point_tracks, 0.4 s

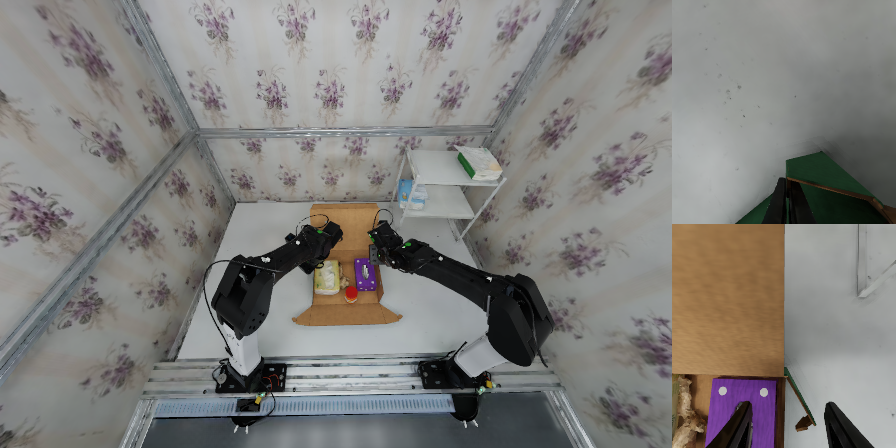R 160 107 786, -3 7 100, 100 -2 4, 53. L -113 145 799, -35 34 87, 60 -63 49, 3. Camera 788, 1 -64 -77
0: (388.1, 255.2, 0.666)
1: (369.3, 253.1, 0.785)
2: (388.8, 252.6, 0.787)
10: (314.6, 255.7, 0.695)
11: (308.2, 260.1, 0.805)
12: (304.2, 264.5, 0.794)

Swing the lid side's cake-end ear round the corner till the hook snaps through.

0: (387.8, 257.4, 0.682)
1: (369.4, 254.7, 0.800)
2: (388.8, 254.4, 0.803)
10: (314.6, 255.7, 0.695)
11: (308.0, 260.4, 0.804)
12: (304.5, 264.2, 0.795)
